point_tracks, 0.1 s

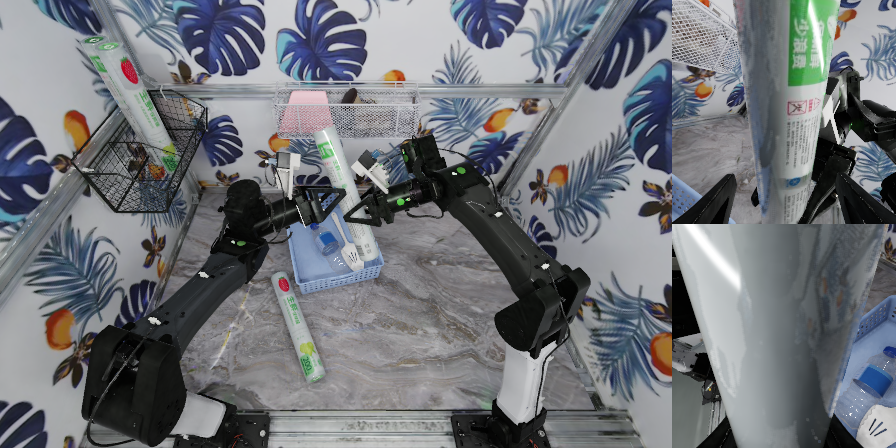R 36 -25 662, -89 29 35, 22 -40 89, 48. L -8 -66 633, 88 -40 26, 35 17 -92, 75. Camera 808, 0 -63 -78
0: (405.1, 195.4, 0.620)
1: (349.6, 218.6, 0.632)
2: (354.9, 207.3, 0.693)
10: (279.4, 214.6, 0.601)
11: (340.3, 194.3, 0.589)
12: (324.9, 191.1, 0.677)

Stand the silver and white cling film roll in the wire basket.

0: (405.1, 195.5, 0.621)
1: (351.4, 214.9, 0.651)
2: (353.3, 210.6, 0.674)
10: (285.1, 208.1, 0.601)
11: (346.1, 186.8, 0.590)
12: (328.6, 183.7, 0.678)
